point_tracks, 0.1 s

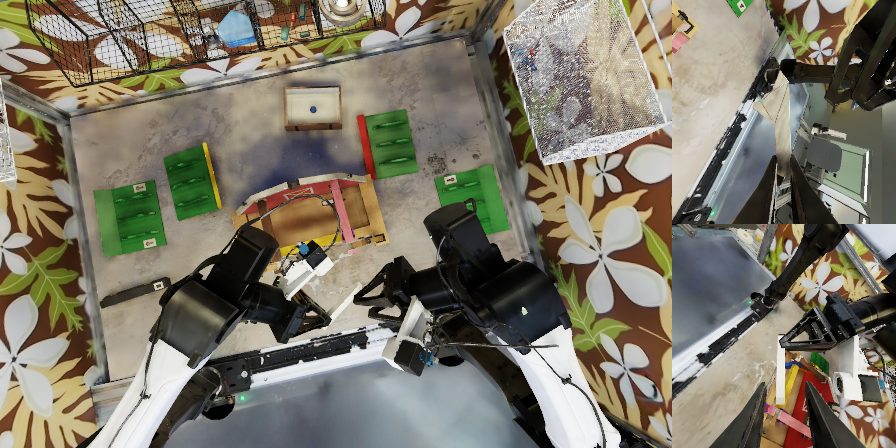R 50 128 521, -80 34 50, -58 -66 -48, 38. L -23 159 559, 77 35 53, 44 30 -85, 14. Camera 867, 0 -8 -100
0: (440.0, 286.2, 0.461)
1: (377.1, 314.9, 0.535)
2: (357.4, 295.1, 0.507)
10: (259.0, 302.0, 0.496)
11: (326.6, 323.6, 0.545)
12: (318.5, 312.9, 0.573)

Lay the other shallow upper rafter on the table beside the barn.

0: (440.0, 286.2, 0.461)
1: (377.1, 314.9, 0.535)
2: (357.4, 295.0, 0.507)
10: (258.1, 304.9, 0.485)
11: (327.3, 326.9, 0.532)
12: (323.3, 319.6, 0.549)
